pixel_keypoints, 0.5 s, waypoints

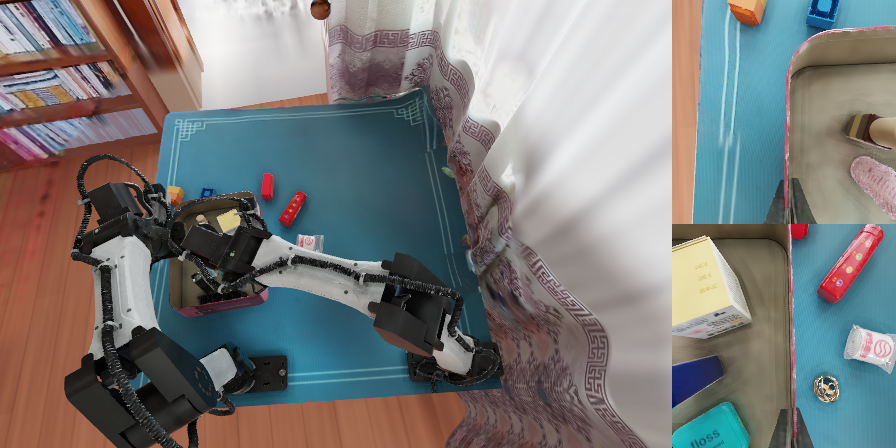R -162 60 733, -9 -4 100, 99 -15 8, 2. L -349 39 746, -9 5 99, 98 -15 10, 2. Camera 816, -1 -39 -92

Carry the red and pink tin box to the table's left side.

R384572541398551535405550533 L292531548327524540320524543
